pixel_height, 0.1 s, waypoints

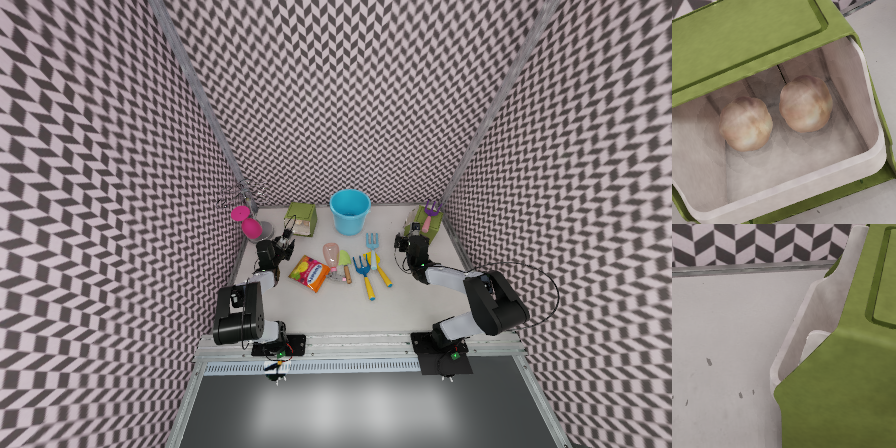R 331 734 536, 20 31 93, 98 -8 -18, 93. L -230 734 521, 24 31 92, 88 32 -34, 43. Camera 875, -1 77 64, 100 2 0

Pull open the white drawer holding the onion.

R406231147481519493500 L290236147488526537499
